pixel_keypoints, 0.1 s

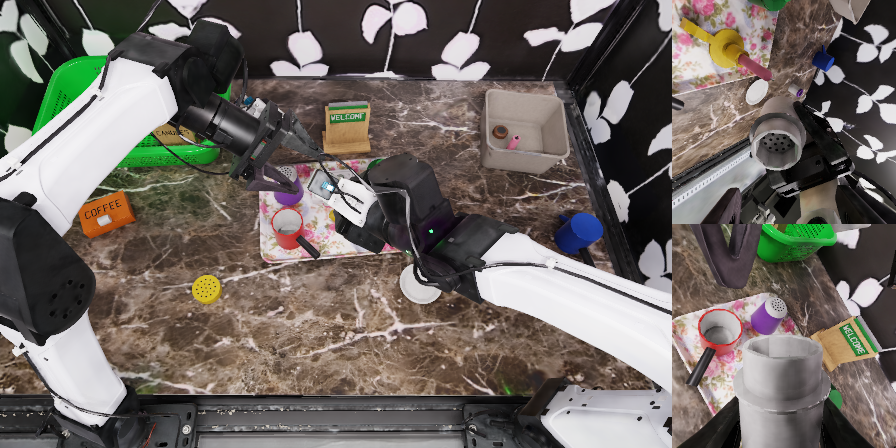R 20 -40 638, -48 -31 82, 47 -88 -5, 49. L -47 -78 589, 79 42 45, 61 -62 -49, 65. Camera 719, 1 -45 -89

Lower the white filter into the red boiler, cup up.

R558492481500478478518431479 L392354500486386498451450502
